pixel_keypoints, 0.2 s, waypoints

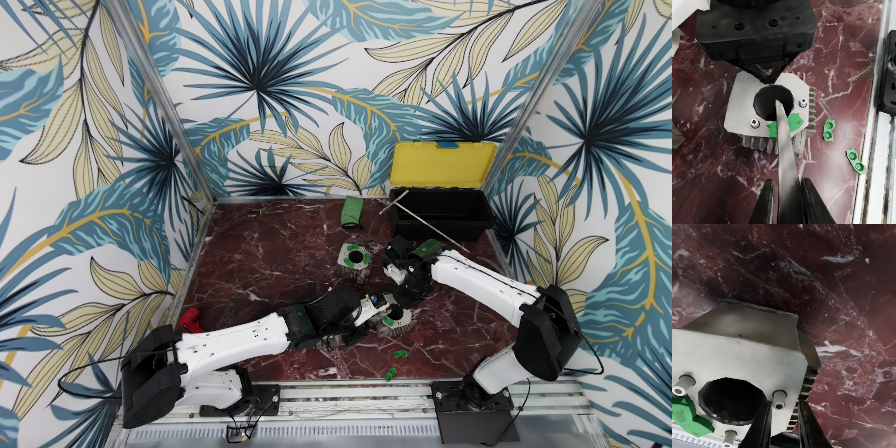R 201 227 807, 0 63 77, 88 -37 31, 19. L 86 251 728, 69 21 70, 37 72 -59, 17. Camera 880, 1 -62 -78

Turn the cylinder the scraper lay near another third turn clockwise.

R578589500563623499576612502 L501643521531647530528637516
